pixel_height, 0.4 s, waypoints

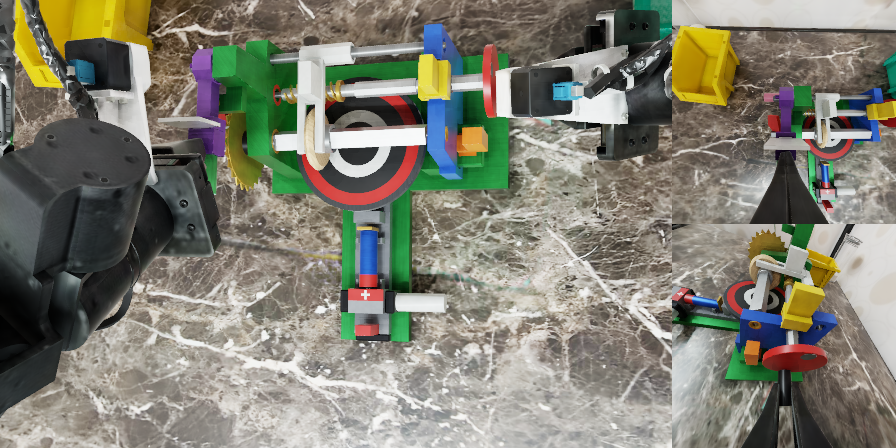R -42 614 151, -86 49 15, 2 -26 97, 13. L -283 507 95, 2 81 58, 100 -1 -3, 0. Camera 692, -31 95 8, 95 32 0

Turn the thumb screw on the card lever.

R530087078499499500487 L196155178498500501500
